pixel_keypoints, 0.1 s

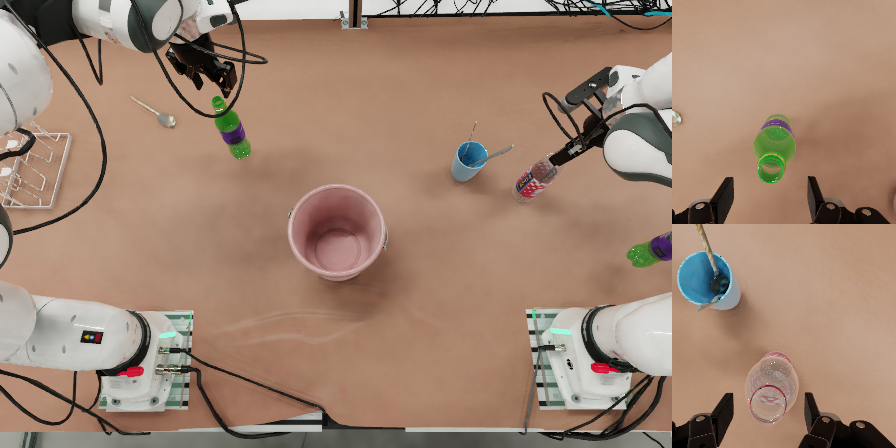R 508 -157 896, -6 20 98, 82 -55 17, 63. L -271 -297 889, 1 32 95, 94 32 -12, 64. Camera 1027, -2 -32 -95

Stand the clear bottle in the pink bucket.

R765360500720402503733389496 L360240500394307500362293499
